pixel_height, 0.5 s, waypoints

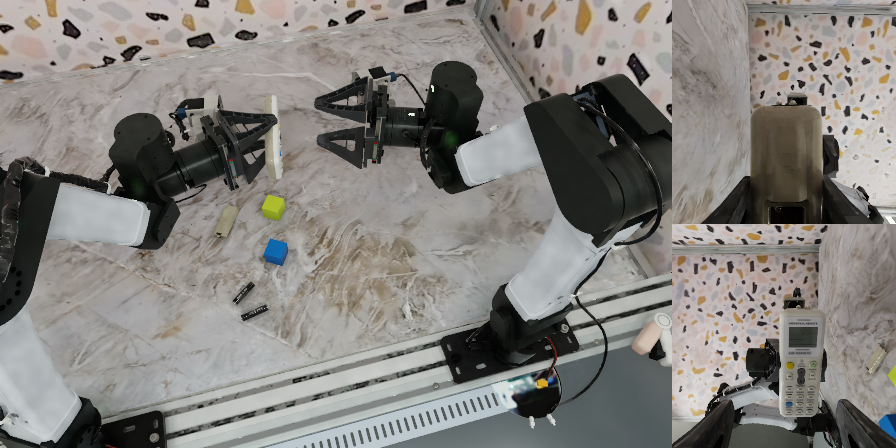R -20 514 471, -100 0 8, 0 100 -1, 74. L -99 532 468, 85 3 52, 2 -100 3, 48. Camera 698, 0 86 50, 100 0 0

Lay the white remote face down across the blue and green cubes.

R362100187499521499501 L269145156493489514457
